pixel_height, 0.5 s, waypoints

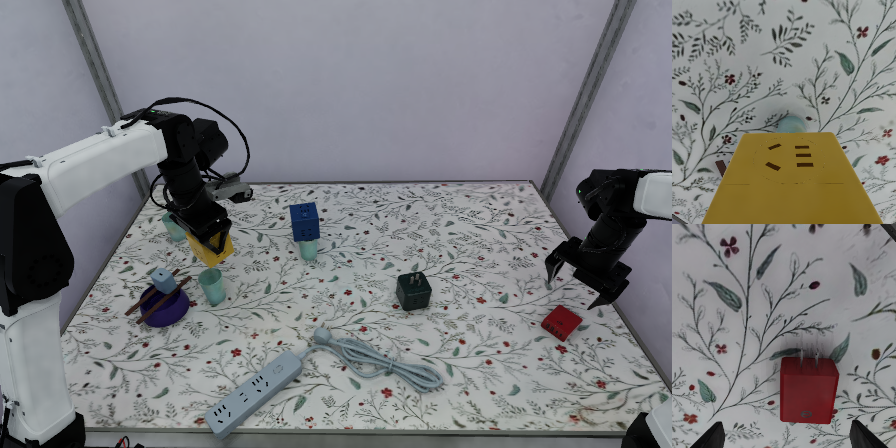R 432 570 461, -2 100 5, 63 5 -77, 74. L -254 503 538, 3 100 7, 75 3 -66, 59. Camera 650, -1 65 76, 100 2 0

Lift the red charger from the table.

R575302066494503499499 L202252138491498503485
